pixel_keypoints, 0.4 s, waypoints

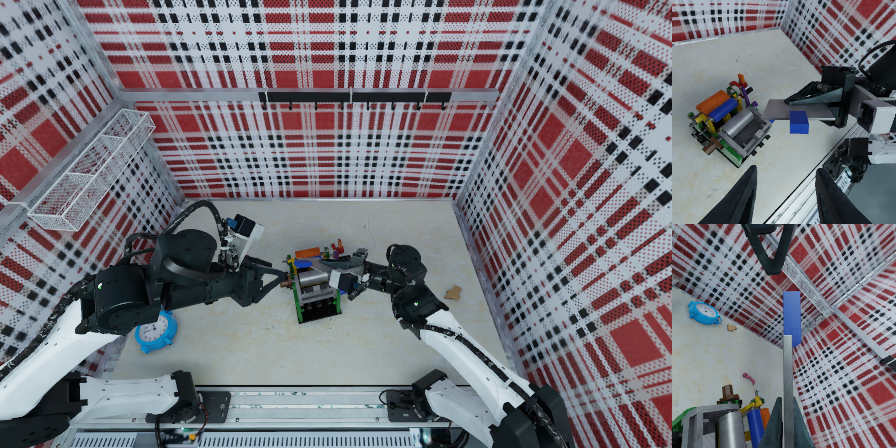R -26 90 663, -95 -22 21, 20 -97 -11, 3. L -125 93 573, 68 -5 74, 72 24 -65, 42. Camera 879, 0 -65 -76

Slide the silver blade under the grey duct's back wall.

R534581519483569516484558514 L378592504446588510429571502
